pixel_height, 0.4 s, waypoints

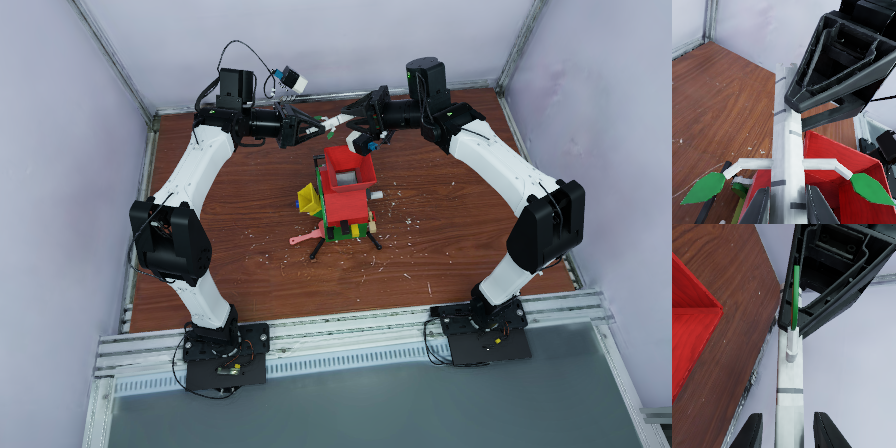R 17 629 585, -87 38 32, -29 -91 30, 28. L -54 640 568, 93 33 19, 31 -39 -87, 20. Camera 936, -2 89 46, 100 2 0

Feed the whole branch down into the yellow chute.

R348116305499504500501 L317127297500500500480
